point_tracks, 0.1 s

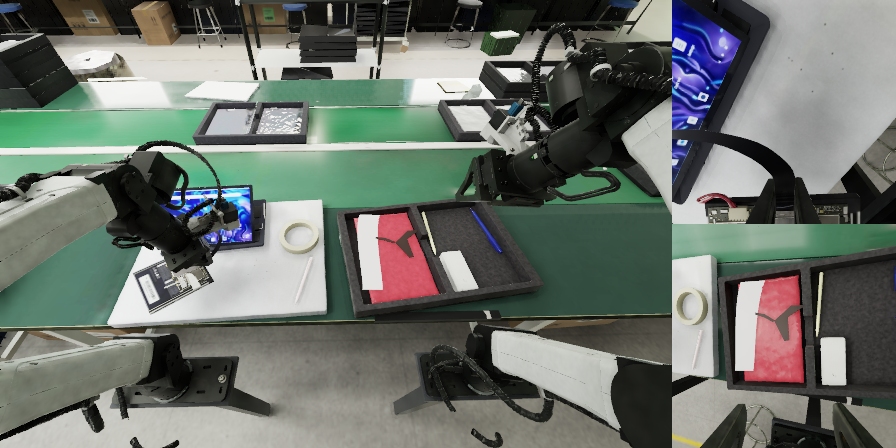R 240 -46 451, -24 27 93, 97 8 23, 59. L -269 71 549, 16 49 86, 60 64 -48, 12. Camera 588, 0 -62 -78
0: (546.9, 162.7, 0.340)
1: (457.3, 194.7, 0.442)
2: (496.8, 199.6, 0.460)
10: (164.3, 231.3, 0.447)
11: (208.7, 264.0, 0.542)
12: (202.9, 253.1, 0.557)

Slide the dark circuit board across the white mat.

0: (547.1, 162.7, 0.339)
1: (457.1, 194.6, 0.442)
2: (497.1, 199.6, 0.460)
10: (186.6, 231.8, 0.445)
11: (229.0, 267.7, 0.533)
12: (229.0, 259.4, 0.545)
